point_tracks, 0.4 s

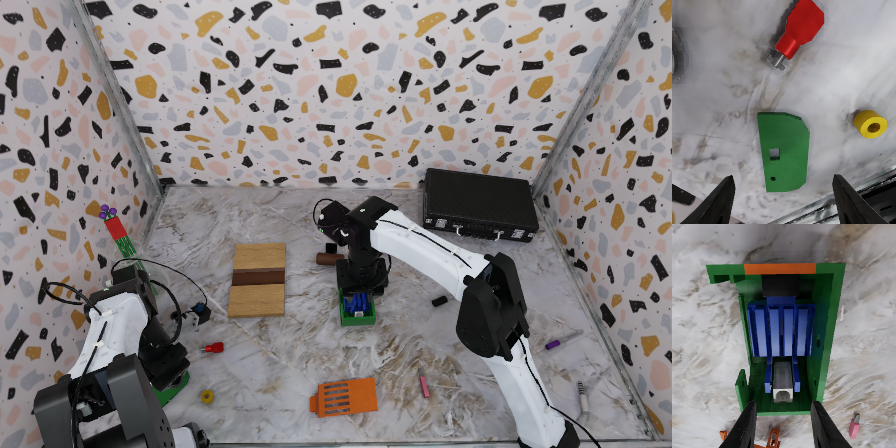R 51 154 867, -1 67 74, 100 -4 5, 39. L -336 287 784, -3 66 75, 78 48 -39, 73. Camera 848, 3 -66 -75
0: (362.7, 261.8, 0.778)
1: (345.8, 295.4, 0.866)
2: (372.7, 294.1, 0.869)
10: (145.4, 342.8, 0.694)
11: (180.6, 384.6, 0.765)
12: (151.5, 355.1, 0.802)

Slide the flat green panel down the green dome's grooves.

0: (362.5, 261.0, 0.777)
1: (345.5, 294.5, 0.865)
2: (372.2, 293.3, 0.868)
10: (149.7, 347.6, 0.709)
11: (184.1, 387.7, 0.781)
12: (155.2, 358.8, 0.817)
